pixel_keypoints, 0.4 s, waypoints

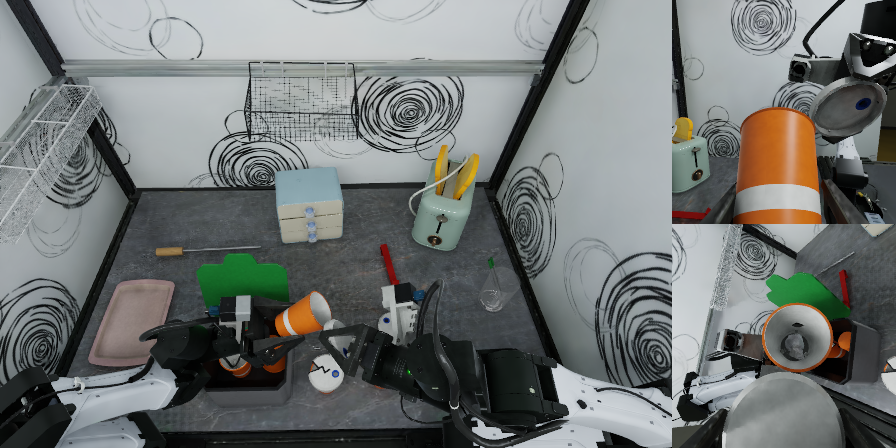R 9 180 583, -80 -15 59, 49 42 76, 74. L -70 166 659, 95 -28 -14, 13 77 -63, 54. Camera 895, 1 -63 -77

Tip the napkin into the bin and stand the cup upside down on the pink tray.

R585735482500675505526691483 L396669502460666515458625492
